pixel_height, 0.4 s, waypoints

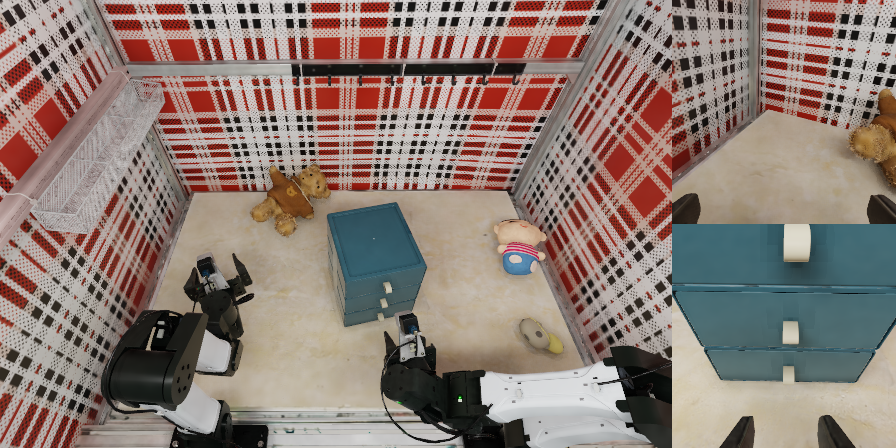R 126 747 312, -22 40 89, 97 -1 24, 36. L -297 720 477, -37 2 93, 93 -7 37, 92. Camera 881, 0 77 64, 100 1 0

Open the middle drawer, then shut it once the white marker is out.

R396332141502502500499
